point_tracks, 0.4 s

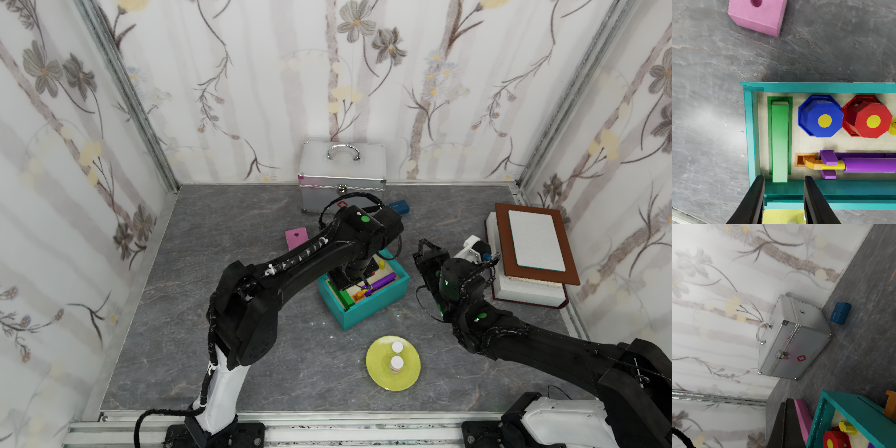R 197 45 826, -14 -64 75, 38 67 64, 0. L 23 129 848, -12 46 88, 86 -40 32, 29. Camera 881, 0 -63 -78
0: (443.6, 285.2, 0.735)
1: (423.2, 241.2, 0.819)
2: (425.2, 246.9, 0.832)
10: (354.5, 260.9, 0.743)
11: (355.0, 275.6, 0.856)
12: (336.8, 285.1, 0.840)

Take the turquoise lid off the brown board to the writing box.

0: (481.6, 248.9, 0.757)
1: (467.5, 227.4, 0.868)
2: (474.6, 232.0, 0.869)
10: (353.6, 259.9, 0.729)
11: (354.3, 274.7, 0.843)
12: (335.8, 284.2, 0.828)
